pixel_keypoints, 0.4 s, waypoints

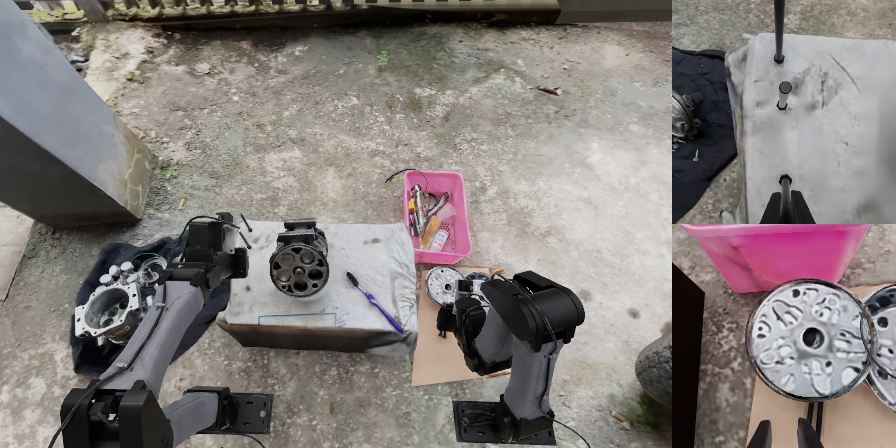R 323 234 954, 0 -25 97, 99 12 3, 18. L -244 86 819, 5 -4 100, 100 -3 -5, 7. Camera 1106, -2 -45 -89

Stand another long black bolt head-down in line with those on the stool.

R624676566608653563618657559 L385562511405546510398547509
